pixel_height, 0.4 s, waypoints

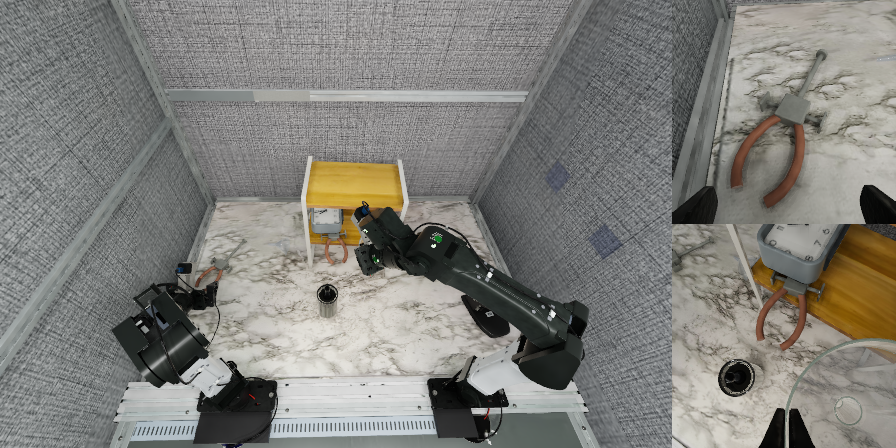R 76 585 402, -33 76 56, 87 2 50, 4. L -419 810 432, 6 50 86, 100 -1 -6, 92. Camera 882, 1 76 65, 100 -1 0

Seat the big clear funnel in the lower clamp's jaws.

R339246319512485504496 L202284073500500500501
